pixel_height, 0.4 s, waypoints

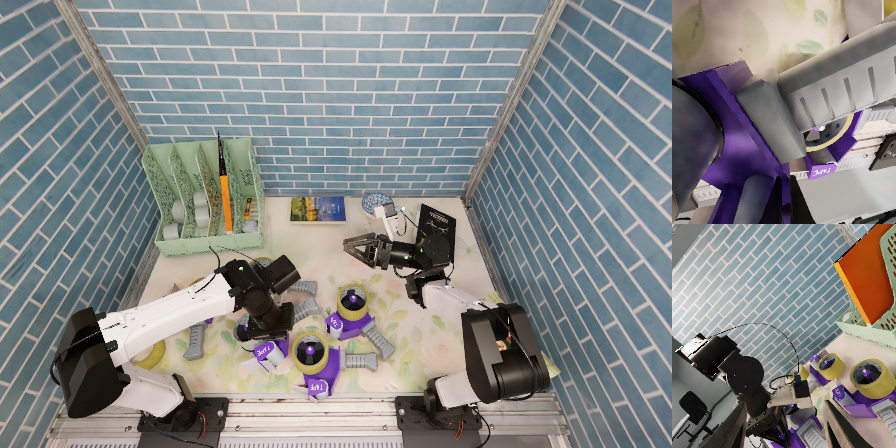R 37 584 419, -99 -11 11, 1 68 73, 55. L -119 749 268, 24 97 -11, 97 -23 7, 4. Camera 880, 1 77 64, 100 -1 0

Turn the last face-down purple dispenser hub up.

R349246296500500500499 L277338092511495529496
